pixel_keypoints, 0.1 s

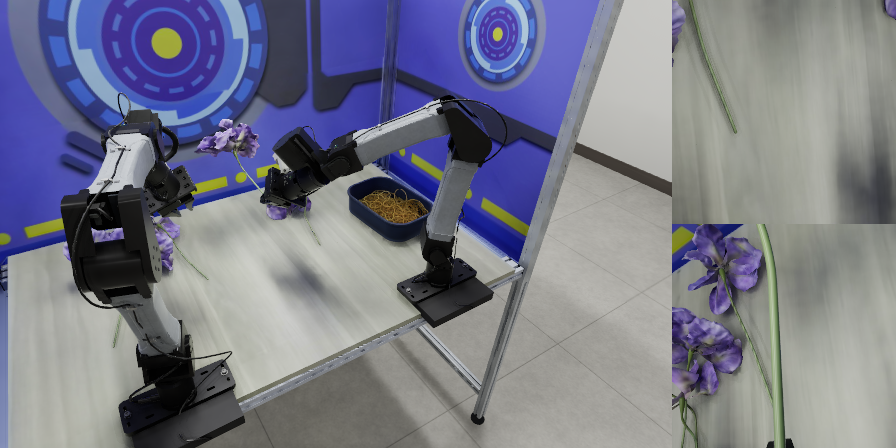R -166 -58 1063, -72 26 65, 70 27 66, 1. L -323 -32 969, 9 42 90, 85 -51 15, 24. Camera 765, 0 -82 -58

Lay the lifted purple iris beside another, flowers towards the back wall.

R472444539436469535441471531 L307460487345495487323510488
